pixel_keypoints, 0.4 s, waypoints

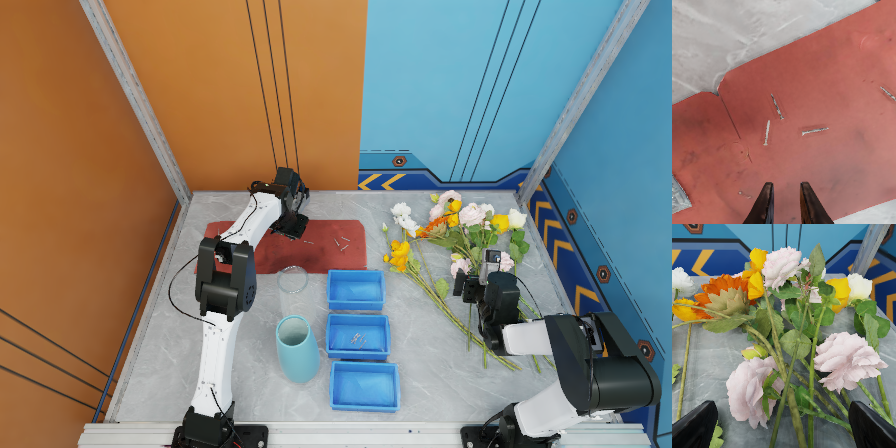R 375 130 947, 14 -43 89, 99 6 -13, 94. L -123 26 1050, 11 37 92, 92 32 -23, 19. Camera 900, -1 -63 -77

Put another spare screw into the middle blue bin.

R653616500 L441492543461515539447507542
